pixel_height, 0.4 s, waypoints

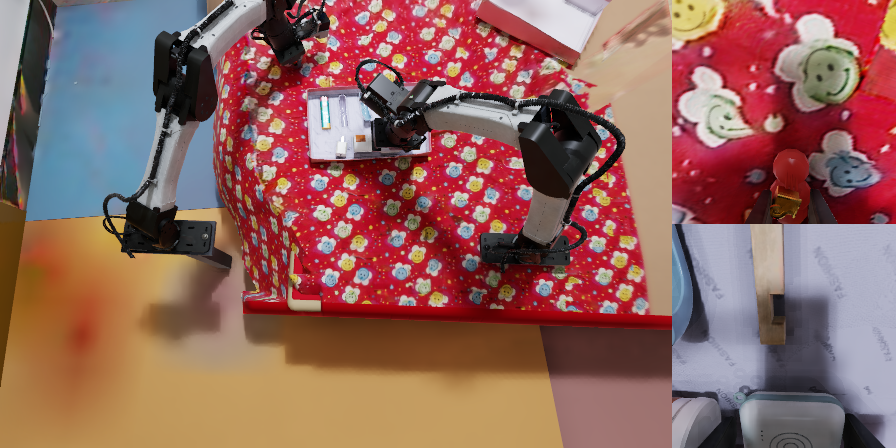R 122 882 400, -8 98 16, 100 7 7, 62. L -110 885 623, 19 98 6, 44 -3 -90, 20. Camera 917, -1 98 22, 100 1 0

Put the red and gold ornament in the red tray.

R391140048502500503499 L294058045501500500480
